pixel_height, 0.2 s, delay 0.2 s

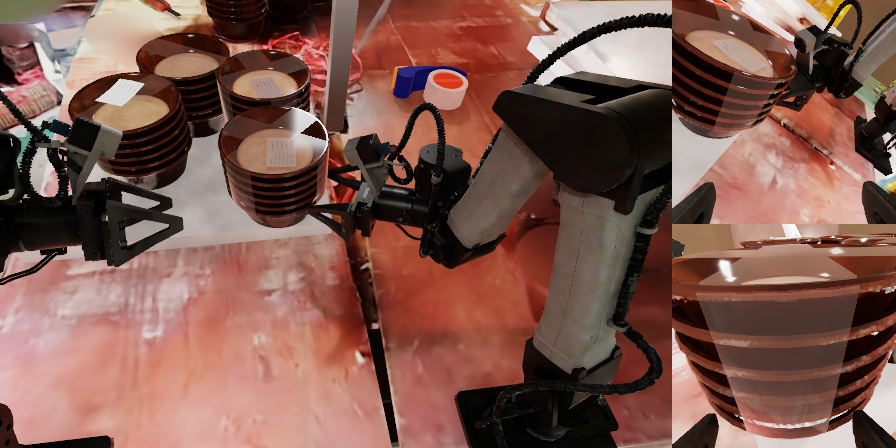R 12 459 433, -94 14 31, 31 3 95, 85. L -185 384 314, 90 24 37, 44 -49 -75, 93. Camera 554, 5 78 62, 100 -7 0

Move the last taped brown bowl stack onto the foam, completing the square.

R308182105502507505499 L168220165496504498499
